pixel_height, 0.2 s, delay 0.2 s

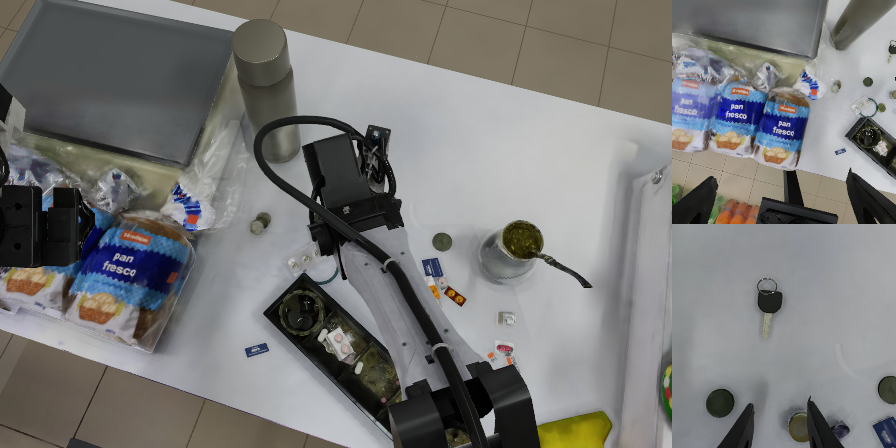R 42 721 312, 17 85 49, 96 -4 -27, 36. L -282 473 193, 4 90 43, 100 -2 -5, 92. Camera 782, 0 93 37, 100 0 0

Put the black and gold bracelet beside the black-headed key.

R340249082499484506499 L035219308500500500500
